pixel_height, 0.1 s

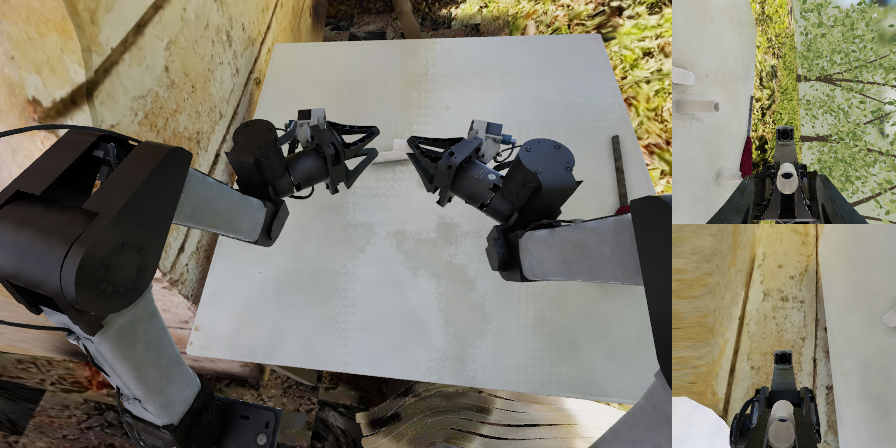R 89 400 361, -71 2 71, 0 100 -3, 17. L 23 401 376, 91 1 42, 0 -100 2, 45. Camera 553, -7 87 49, 100 8 0

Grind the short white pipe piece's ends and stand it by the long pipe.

R414147153500500500486 L371143152500500500499
